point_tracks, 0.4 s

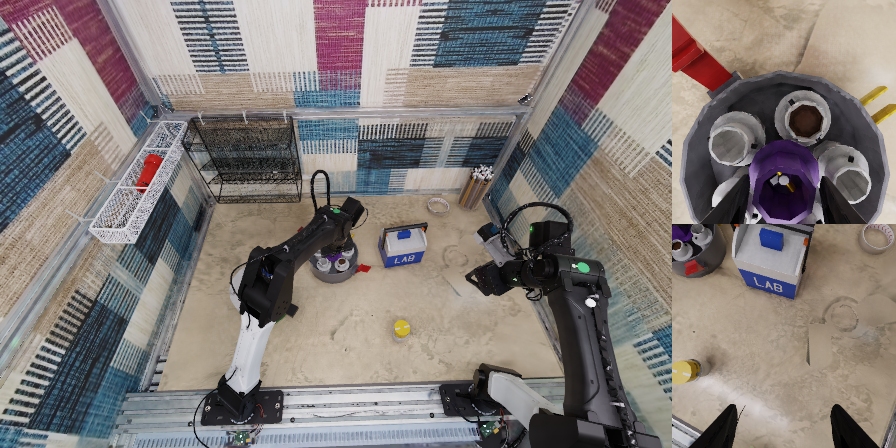R 357 119 723, -25 12 96, 89 -36 28, 65. L -10 80 960, -9 32 94, 95 -24 18, 52. Camera 882, -1 -63 -78
0: (522.4, 274.1, 0.608)
1: (467.2, 279.3, 0.711)
2: (493.2, 265.3, 0.735)
10: (336.5, 238.5, 0.847)
11: (343.5, 245.6, 0.966)
12: (322.5, 251.3, 0.954)

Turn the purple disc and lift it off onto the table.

0: (522.4, 274.0, 0.608)
1: (467.0, 279.4, 0.711)
2: (493.3, 265.2, 0.735)
10: (336.5, 238.7, 0.848)
11: (339.8, 246.9, 0.965)
12: (326.3, 250.5, 0.957)
